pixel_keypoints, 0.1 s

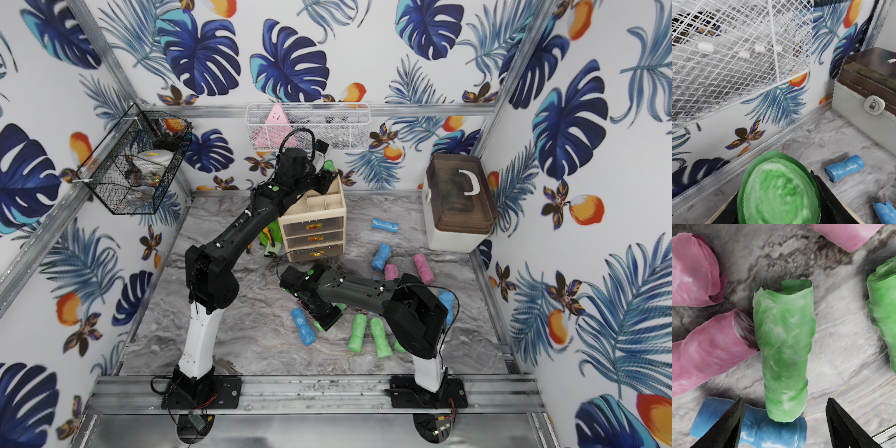R -36 276 843, 6 57 82, 70 56 -44, 61. L -20 -164 883, 57 -37 74, 79 48 -37, 42. Camera 886, 0 -62 -78

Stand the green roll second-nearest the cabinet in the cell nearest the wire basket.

R485620516479625515499656511 L469435497504428494485413498
